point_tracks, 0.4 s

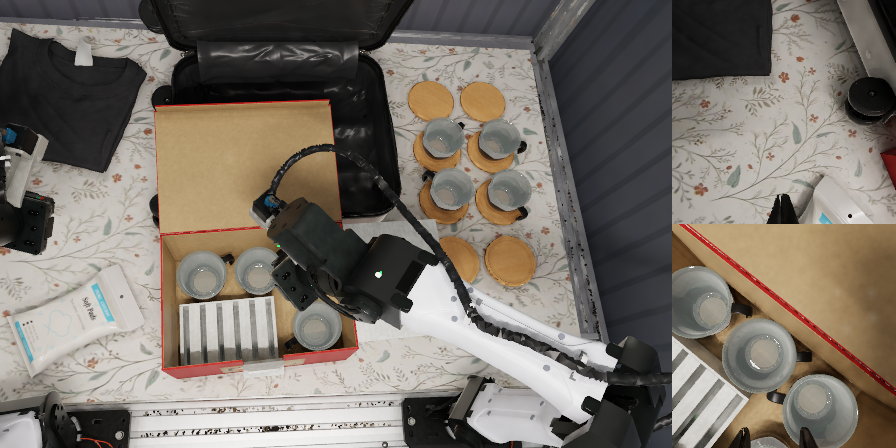R -66 52 752, -46 -3 89, 69 -63 34, 27. L -394 -23 717, 3 -21 98, 97 24 3, 0. Camera 886, 12 -35 -93
0: (327.5, 269.8, 0.646)
1: (277.2, 272.2, 0.744)
2: (301.2, 250.4, 0.760)
10: (-17.8, 226.0, 0.599)
11: (49.8, 208.7, 0.717)
12: (35.1, 205.0, 0.716)

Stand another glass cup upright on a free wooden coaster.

0: (302.9, 281.4, 0.642)
1: (252.7, 278.2, 0.738)
2: (277.9, 255.8, 0.755)
10: (-17.6, 226.2, 0.599)
11: (49.9, 208.7, 0.717)
12: (35.2, 205.1, 0.716)
